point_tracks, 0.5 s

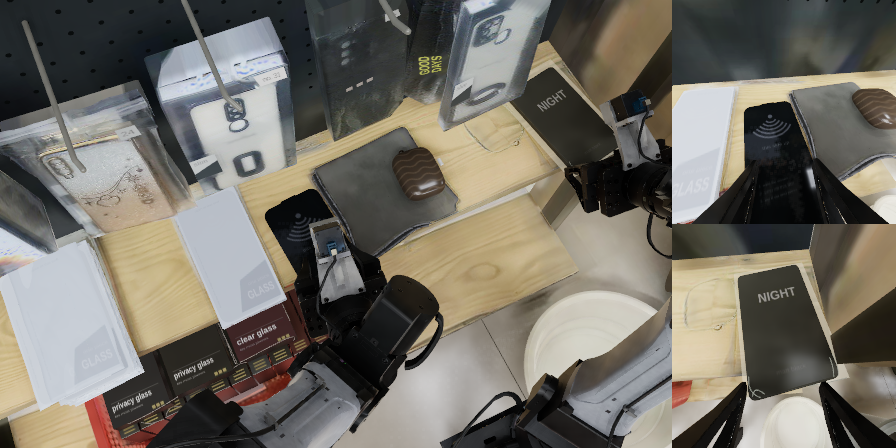R 358 -81 886, -26 -32 91, 94 -32 16, 76. L -7 45 813, -23 -59 78, 96 -27 7, 57. Camera 801, 0 -37 -93
0: (659.2, 188.9, 0.777)
1: (565.6, 175.8, 0.878)
2: (626.4, 154.9, 0.894)
10: (354.3, 327.5, 0.720)
11: (359.8, 251.4, 0.816)
12: (301.3, 268.3, 0.810)

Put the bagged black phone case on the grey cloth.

0: (660.5, 186.4, 0.745)
1: (565.8, 169.0, 0.848)
2: (630.5, 143.6, 0.857)
10: (377.5, 334.3, 0.687)
11: (383.3, 258.4, 0.796)
12: (299.8, 300.0, 0.783)
